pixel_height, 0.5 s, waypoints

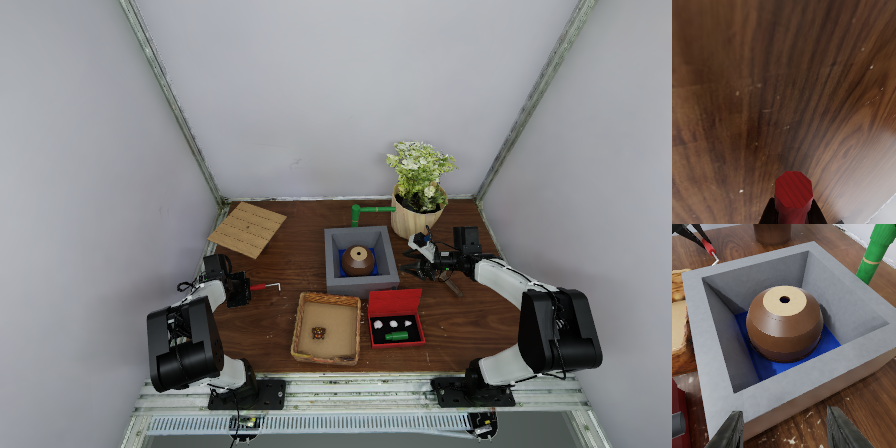R 215 725 461, -83 46 32, 36 0 93, 54. L -304 836 424, 14 87 48, -16 -46 87, 17. Camera 873, -1 76 65, 100 1 0

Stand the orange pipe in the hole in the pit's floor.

R406261149500500500501 L250295022490497496483
